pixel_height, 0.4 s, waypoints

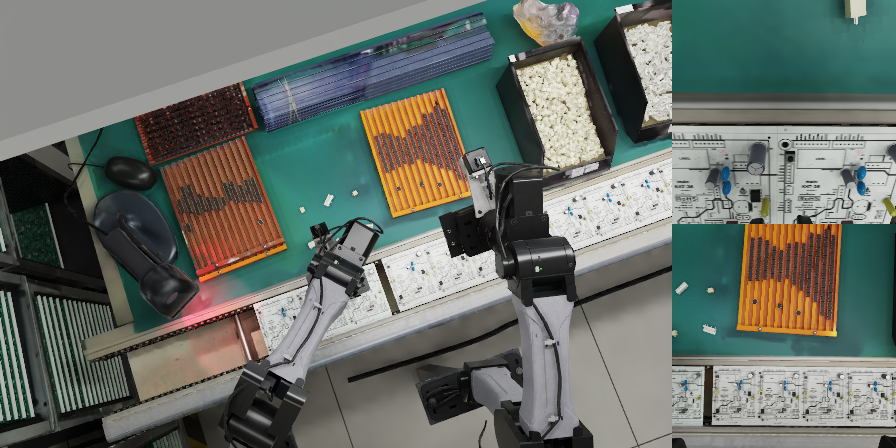R 214 1021 213, -14 89 44, 94 -2 34, 92. L 3 1289 121, 2 100 2, 94 -2 34, 16. Camera 1337, 0 98 19, 100 0 0

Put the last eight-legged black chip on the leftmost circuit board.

R475211316 L273224076497464502511
